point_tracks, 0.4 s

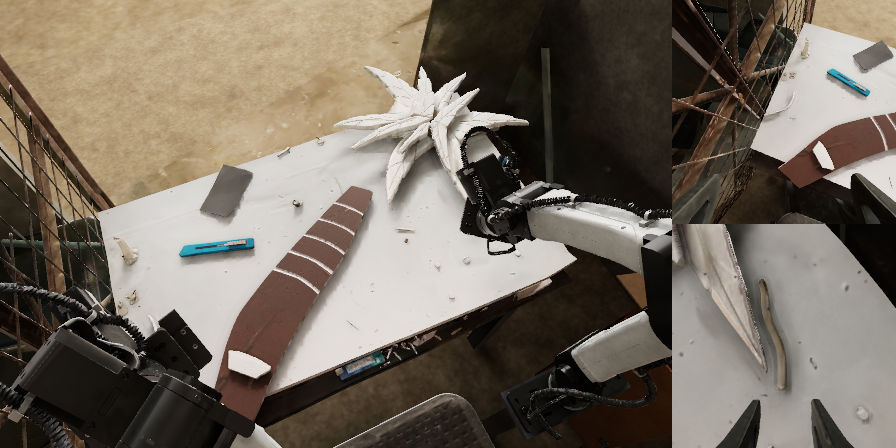R 287 -6 943, 15 2 99, 96 22 -15, 37. L -229 157 555, -44 -2 90, 73 -59 34, 93. Camera 873, 0 -50 -87
0: (496.1, 219.2, 0.825)
1: (470.5, 217.7, 0.947)
2: (500.3, 224.2, 0.939)
10: (141.8, 399.1, 0.447)
11: (175.5, 329.5, 0.574)
12: (87.9, 398.8, 0.535)

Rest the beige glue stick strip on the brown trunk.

0: (497.1, 217.5, 0.821)
1: (472.0, 214.8, 0.944)
2: (501.5, 221.7, 0.935)
10: (141.7, 399.2, 0.446)
11: (175.5, 329.4, 0.574)
12: (87.3, 399.1, 0.535)
